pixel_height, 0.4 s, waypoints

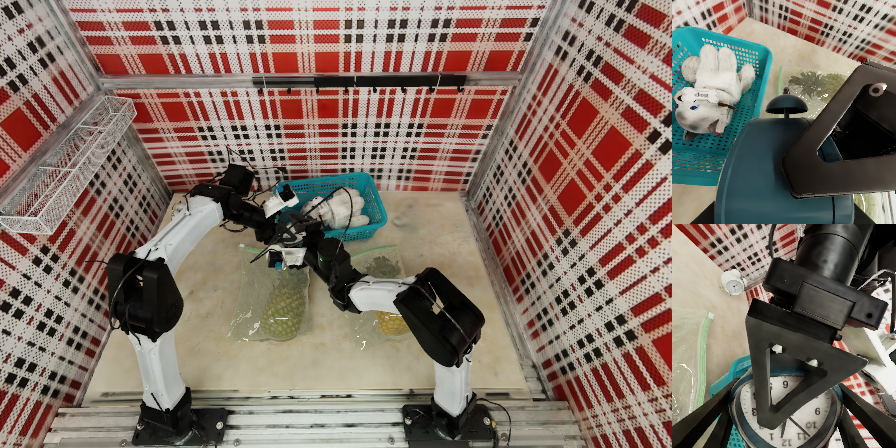R -119 653 516, -65 3 76, 27 -92 27, 89. L -125 665 527, 74 66 11, 31 -19 -93, 55. Camera 869, 0 77 64, 100 0 0

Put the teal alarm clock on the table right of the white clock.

R291232217500500499459 L289228216504499499460
